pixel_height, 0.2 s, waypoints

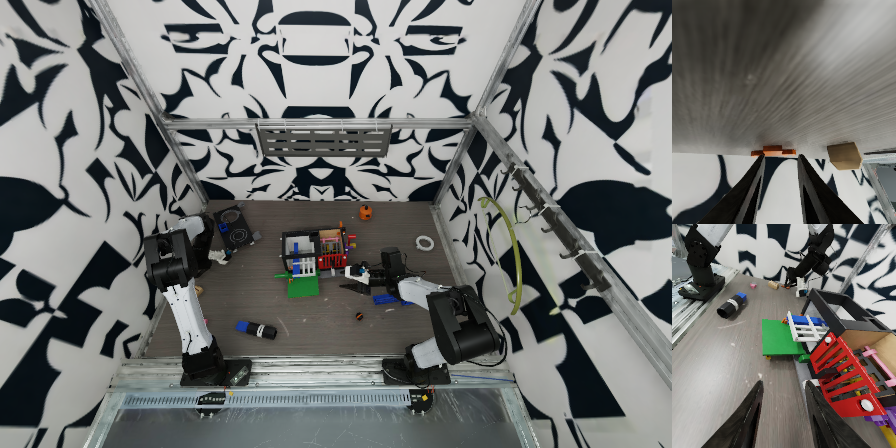R 35 771 388, -93 35 13, 4 -24 97, 43. L -533 868 466, -41 85 -32, 52 -7 -85, 38. Camera 891, 1 77 63, 100 -1 0

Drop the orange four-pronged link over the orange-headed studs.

R343279121500500500499 L195270024507502502501
